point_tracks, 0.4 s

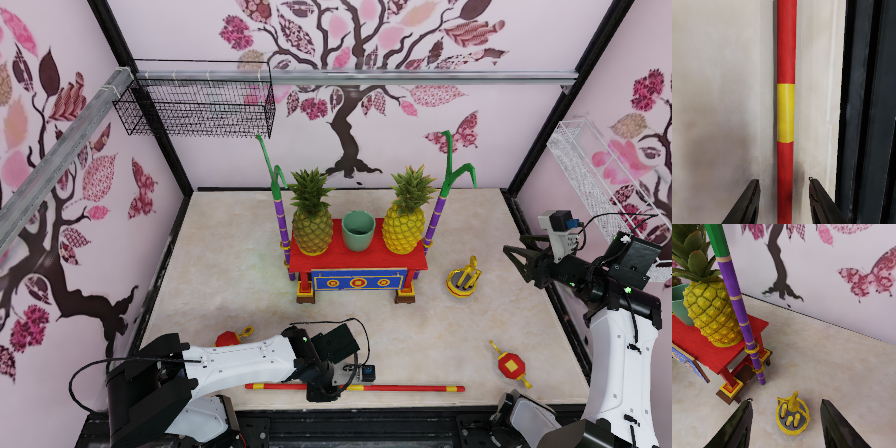R 380 45 714, -50 -40 77, 85 -41 34, 50. L -8 374 796, 25 61 75, 0 78 -63, 36. Camera 880, 0 -63 -77
0: (577.7, 274.7, 0.622)
1: (506.3, 252.7, 0.702)
2: (528.6, 238.2, 0.726)
10: (317.3, 369.4, 0.706)
11: (332.4, 397.8, 0.778)
12: (332.6, 371.8, 0.813)

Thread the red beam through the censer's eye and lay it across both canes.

0: (577.6, 274.7, 0.622)
1: (506.3, 252.6, 0.703)
2: (528.5, 238.2, 0.726)
10: (317.4, 372.9, 0.717)
11: (330.9, 400.5, 0.789)
12: (331.4, 375.1, 0.825)
